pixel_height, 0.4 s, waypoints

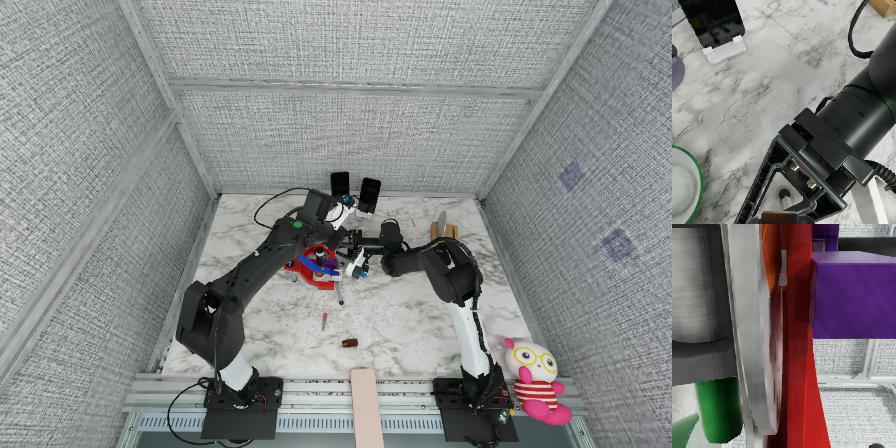R 11 757 504, -100 -1 1, 1 -100 -2, 54. L 32 664 490, 50 70 51, 70 2 -71, 15. Camera 882, 2 79 62, 100 -2 0

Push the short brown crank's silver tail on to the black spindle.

R333246122500502500501 L341232218500500500485
